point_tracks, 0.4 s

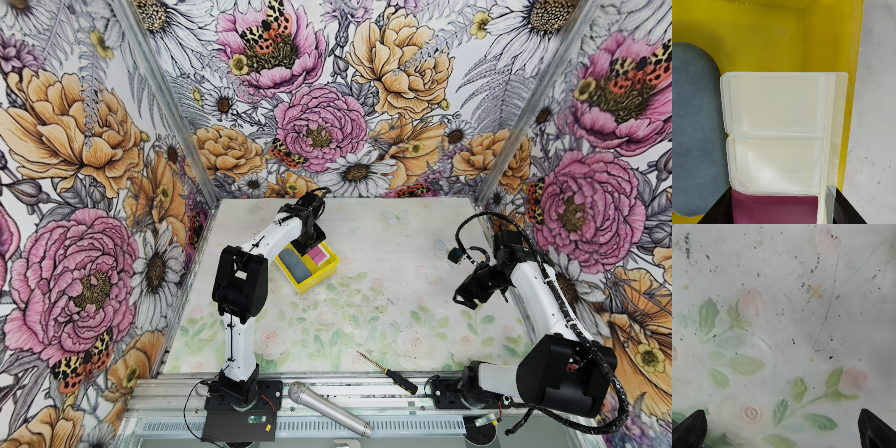R 377 191 830, -21 44 87, 73 -52 44, 93. L -86 74 976, 6 39 92, 78 -60 20, 53. Camera 902, 0 -64 -77
0: (493.9, 278.1, 0.725)
1: (454.8, 302.0, 0.805)
2: (475.3, 277.9, 0.855)
10: (305.2, 233.3, 0.866)
11: (319.3, 239.2, 0.984)
12: (302.4, 252.3, 0.969)

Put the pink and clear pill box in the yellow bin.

0: (493.9, 278.1, 0.725)
1: (454.8, 302.0, 0.805)
2: (475.3, 277.8, 0.855)
10: (308.1, 245.3, 0.922)
11: (320.4, 250.5, 1.038)
12: (305.8, 261.8, 1.025)
